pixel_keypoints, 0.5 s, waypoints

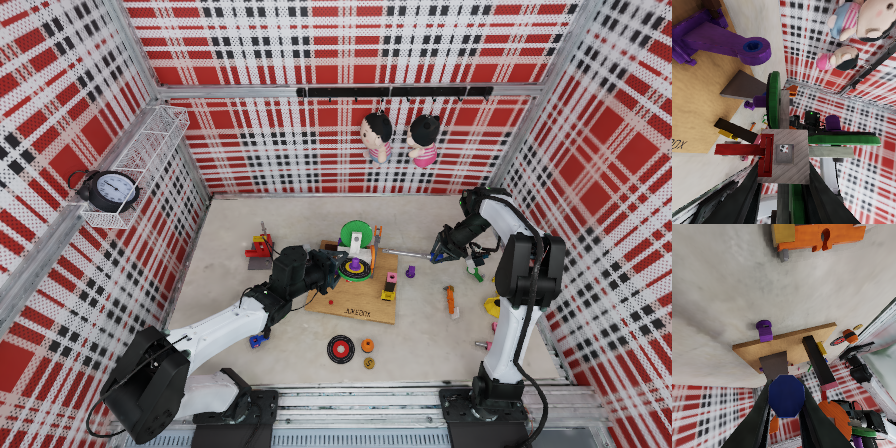R 297 100 892, -53 64 56, -17 56 -81, 26. L 17 97 784, 73 -27 62, 9 -87 -49, 40. Camera 880, 0 -64 -77

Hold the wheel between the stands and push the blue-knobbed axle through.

R628512500597546488599553512 L469582519508551511507559488
